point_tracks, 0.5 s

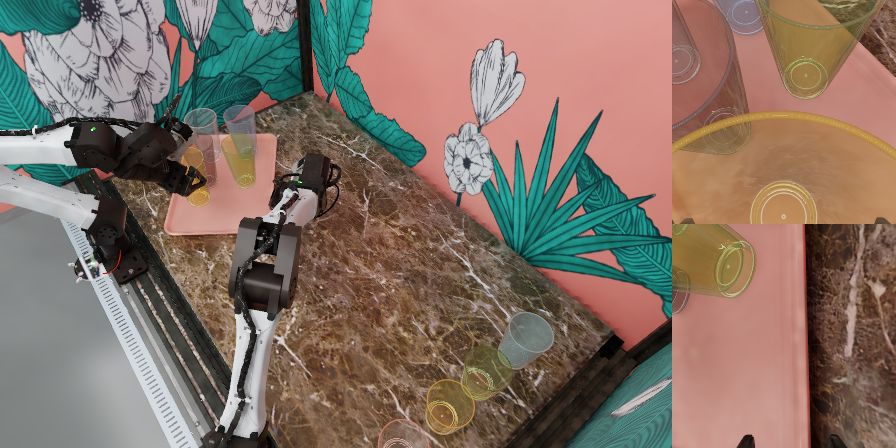R -144 -52 1089, -53 -3 85, 78 38 50, 31. L -345 -115 1037, 38 1 92, 83 44 -35, 78. Camera 873, 0 -63 -78
0: (300.1, 202.1, 0.987)
1: (269.2, 198.7, 1.077)
2: (286.6, 207.0, 1.102)
10: (150.7, 168.9, 0.927)
11: (205.1, 183.5, 1.020)
12: (175.4, 166.9, 1.054)

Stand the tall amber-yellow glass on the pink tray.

0: (299.1, 202.9, 0.992)
1: (267.5, 200.1, 1.080)
2: (284.4, 208.7, 1.105)
10: (150.4, 169.1, 0.931)
11: (201.6, 180.3, 1.030)
12: (175.7, 166.9, 1.056)
